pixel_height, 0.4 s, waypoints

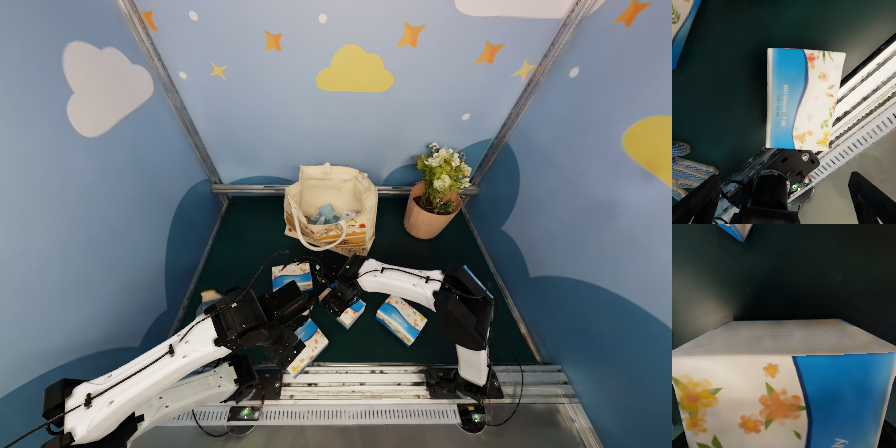R 26 750 280, -10 99 7, 70 1 72, 94. L -127 628 138, 9 99 8, 73 -1 -69, 94. Camera 798, 1 77 63, 100 -1 0

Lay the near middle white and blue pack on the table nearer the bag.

R344298081499500496501 L283338170500500500501
